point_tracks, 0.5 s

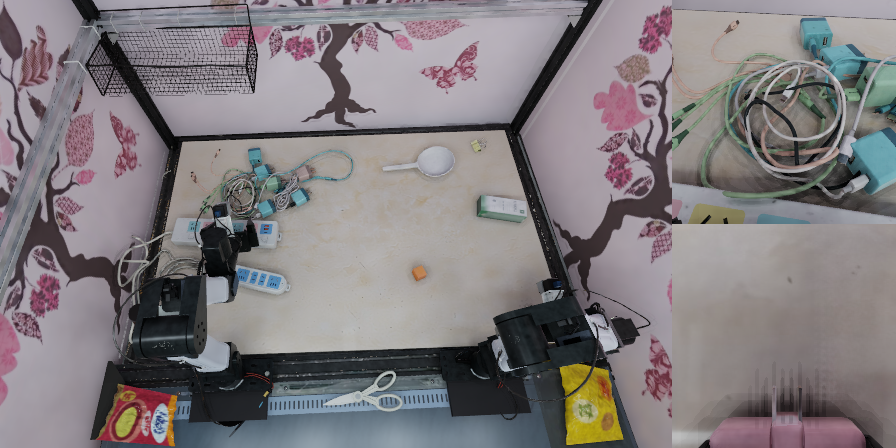R 506 238 944, -3 -4 100, 100 -3 2, 65. L -283 -2 1021, -7 -62 78, 99 -10 1, 94. Camera 980, -2 -46 -89
0: (564.2, 332.5, 0.825)
1: (517.7, 317.7, 0.943)
2: (550.4, 316.5, 0.945)
10: (226.8, 252.6, 0.927)
11: (254.2, 221.1, 1.022)
12: (213.1, 225.3, 1.021)

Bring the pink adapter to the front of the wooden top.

0: (564.5, 332.6, 0.827)
1: (522.5, 317.6, 0.946)
2: (547.8, 316.6, 0.947)
10: (226.8, 252.5, 0.927)
11: (254.2, 221.0, 1.022)
12: (213.1, 225.3, 1.021)
